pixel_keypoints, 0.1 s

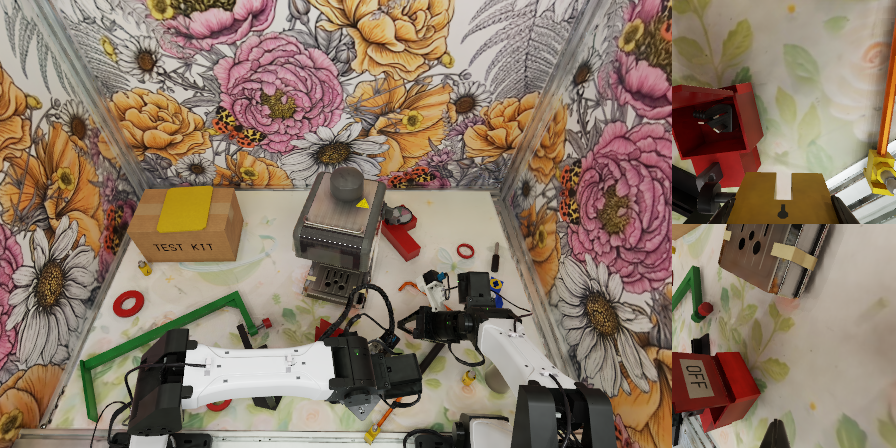R 149 224 834, -70 18 69, 70 32 63, 0. L 30 310 727, 2 40 92, 74 62 -28, 52. Camera 883, -1 -64 -77

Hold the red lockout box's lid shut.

R601645496549640492555644492 L489740454504750467491734453
